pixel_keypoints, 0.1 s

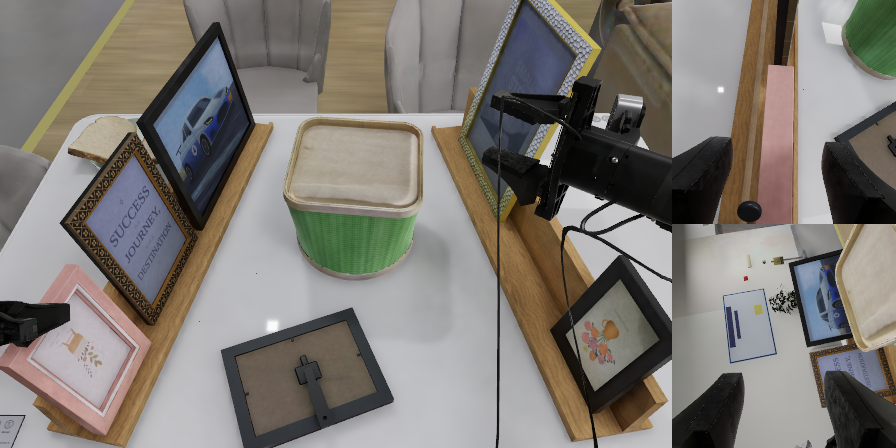R 181 -103 554, -72 -42 55, 0 79 61, 50. L -353 103 586, 31 -4 95, 95 0 -31, 54. Camera 706, -1 -67 -75

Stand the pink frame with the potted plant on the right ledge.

R774420500671313497657405502 L119679520232640517181634517
